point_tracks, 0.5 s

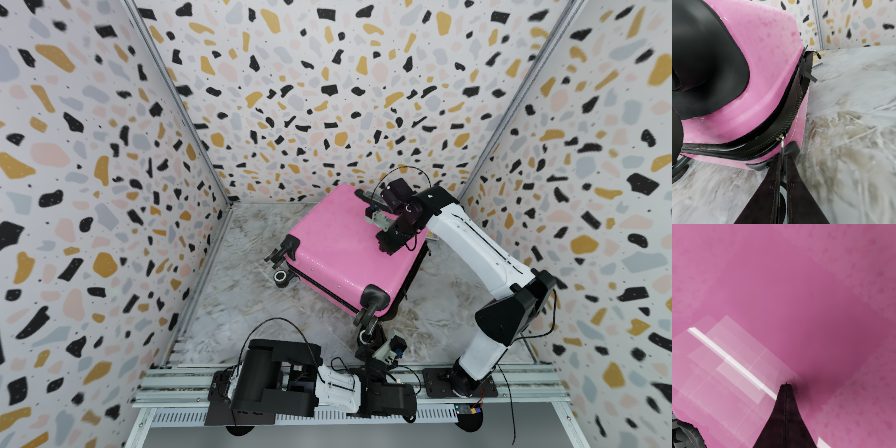R 144 73 683, -25 50 83, 76 -42 49, 0. L 128 319 667, 24 -59 77, 87 49 10, 6. Camera 802, 1 -64 -77
0: (402.4, 228.8, 0.584)
1: (380.7, 249.4, 0.678)
2: (385.0, 246.3, 0.688)
10: (374.5, 374.9, 0.574)
11: (382.4, 332.3, 0.669)
12: (375.2, 328.5, 0.666)

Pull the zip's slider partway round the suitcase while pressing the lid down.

0: (398.0, 234.0, 0.605)
1: (379.8, 256.9, 0.694)
2: (384.1, 253.8, 0.704)
10: (349.9, 368.7, 0.588)
11: (368.2, 332.5, 0.678)
12: (364.9, 327.8, 0.673)
